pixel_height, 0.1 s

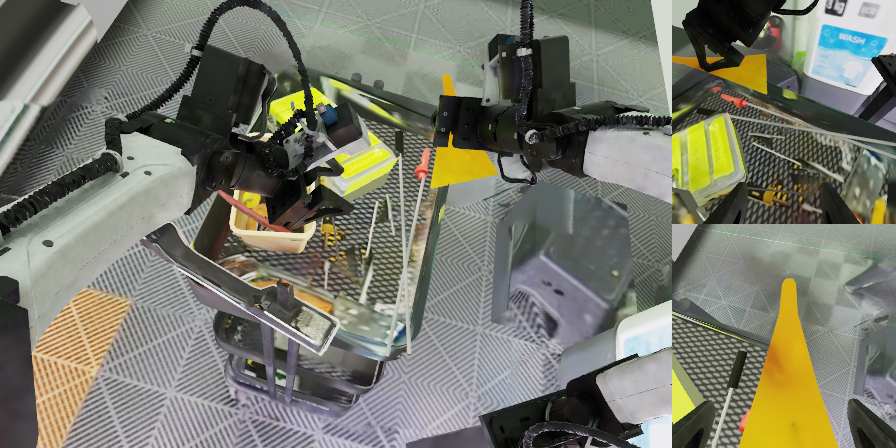R 265 521 463, -8 73 68, 100 5 6, 93. L 68 485 308, 84 52 15, 19 -2 -98, 52. Camera 639, 12 88 47, 99 -13 0

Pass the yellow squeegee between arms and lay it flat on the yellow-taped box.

R460123106499500500501 L339189154500500500501
